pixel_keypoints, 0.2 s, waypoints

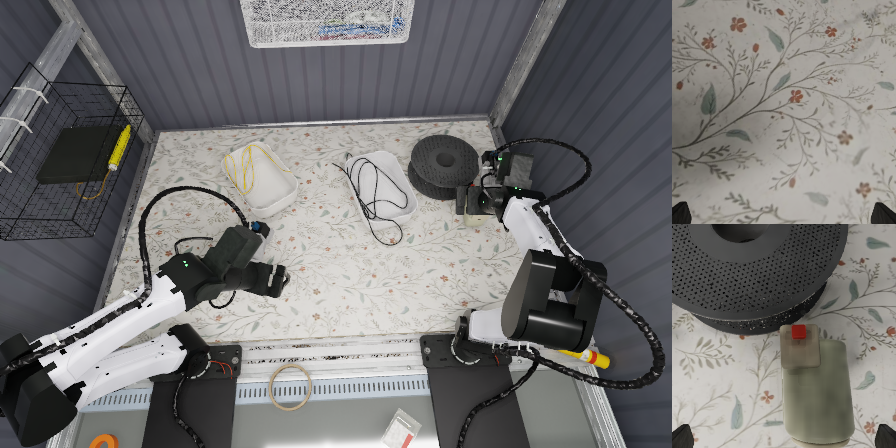R 356 -62 907, 4 -11 99, 100 -1 -4, 93. L -154 115 823, 36 10 93, 91 17 -37, 93. Camera 871, -1 -51 -86

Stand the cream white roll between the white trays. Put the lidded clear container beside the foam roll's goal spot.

R665458499621463498666461502 L410589480463603477422583483
